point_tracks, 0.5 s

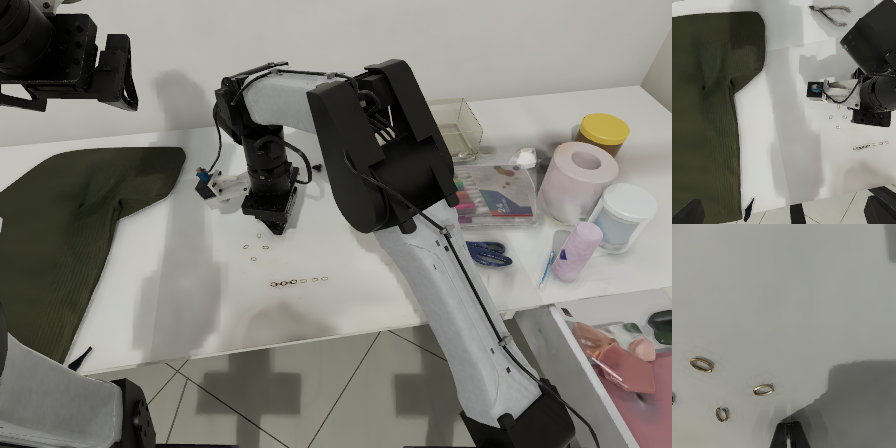R -95 5 743, 2 69 72, 17 -71 68, 5. L -258 -127 468, 2 25 97, 100 1 -2, 94. Camera 560, -1 -68 -73
0: (268.5, 170.0, 0.656)
1: (275.6, 232.8, 0.735)
2: (279.4, 222.0, 0.751)
10: (-2.5, 20.3, 0.352)
11: (138.9, 100.4, 0.467)
12: (28.5, 99.6, 0.469)

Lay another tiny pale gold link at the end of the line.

0: (301.4, 171.7, 0.590)
1: (305.2, 237.6, 0.673)
2: (306.0, 226.7, 0.687)
10: (-2.7, 20.2, 0.352)
11: (139.0, 100.3, 0.467)
12: (28.3, 99.5, 0.469)
